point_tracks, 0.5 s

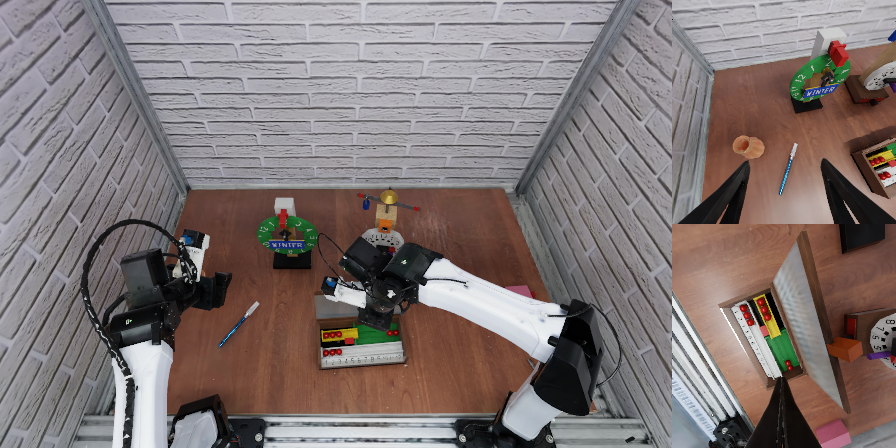R 70 193 768, -17 48 86, 28 -81 51, 0. L -266 108 752, 17 -21 96, 98 15 -14, 72. Camera 896, 0 -62 -79
0: (384.1, 295.3, 0.665)
1: (367.1, 316.9, 0.763)
2: (369.2, 308.2, 0.773)
10: (176.7, 297.4, 0.637)
11: (231.2, 278.4, 0.745)
12: (191.1, 270.8, 0.759)

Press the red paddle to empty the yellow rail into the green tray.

0: (381.0, 313.5, 0.701)
1: (361.9, 334.5, 0.794)
2: (361.6, 325.4, 0.805)
10: (176.7, 297.5, 0.637)
11: (231.3, 278.5, 0.746)
12: (191.1, 270.9, 0.759)
